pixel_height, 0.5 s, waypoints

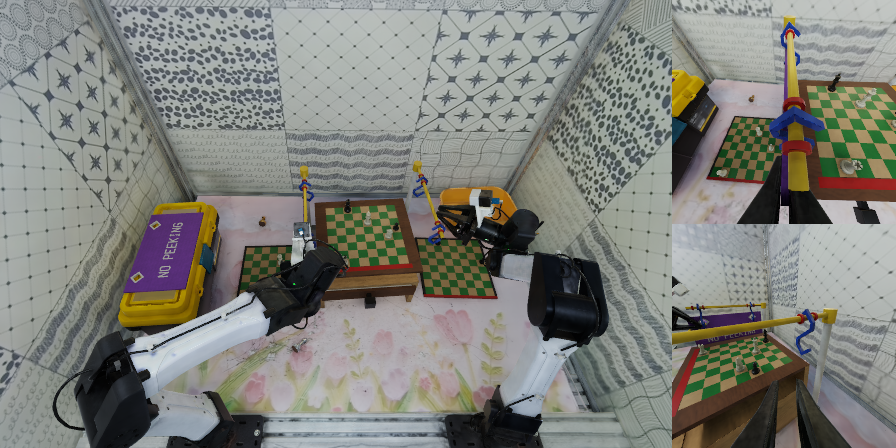R 283 647 566, -88 -5 48, 48 0 88, 17. L -65 644 426, -7 49 87, 100 0 8, 5. Camera 879, 1 78 63, 100 -1 0

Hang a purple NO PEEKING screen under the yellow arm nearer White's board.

R442212232500500500501 L306257229500499501495
